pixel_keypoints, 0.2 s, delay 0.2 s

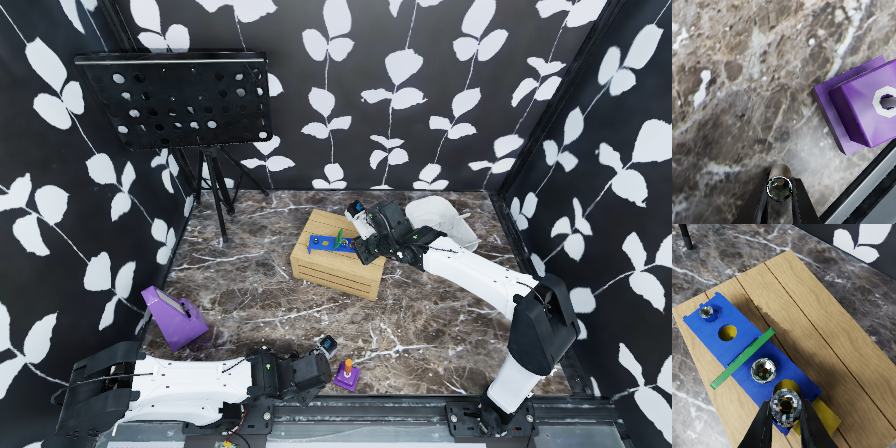R 58 51 853, -44 3 90, 78 -48 40, 22. L -58 374 790, 30 32 90, 70 56 -44, 16. Camera 871, 1 -63 -78

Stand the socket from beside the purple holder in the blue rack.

R545533519515533518523525513 L453725471479723477471710473
